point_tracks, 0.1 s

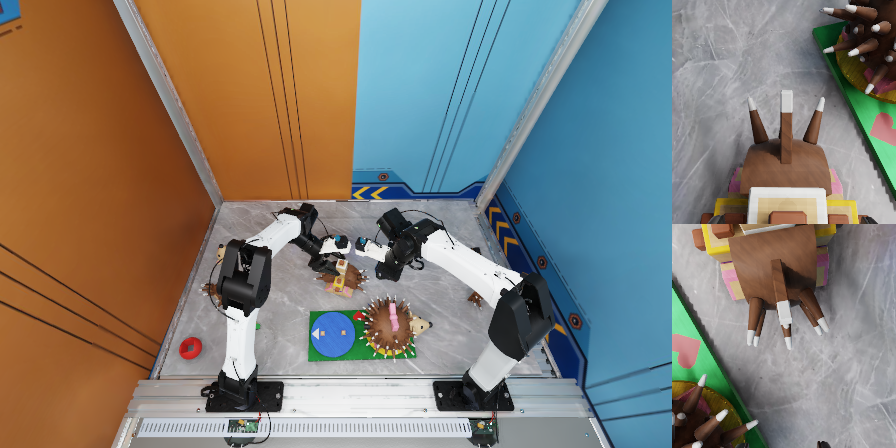R 137 146 833, -26 51 82, 43 -70 57, 30. L 10 133 891, 74 58 34, -28 73 -63, 62. Camera 884, -1 -65 -76
0: (399.0, 255.9, 0.735)
1: (378.4, 278.9, 0.819)
2: (384.1, 265.6, 0.848)
10: (310.8, 244.5, 0.850)
11: (335.6, 275.9, 0.866)
12: (342.6, 255.1, 0.917)

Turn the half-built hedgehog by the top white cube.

0: (398.9, 255.9, 0.735)
1: (378.4, 278.9, 0.819)
2: (384.0, 265.7, 0.848)
10: (311.8, 245.2, 0.852)
11: (336.7, 276.1, 0.869)
12: (343.6, 255.2, 0.919)
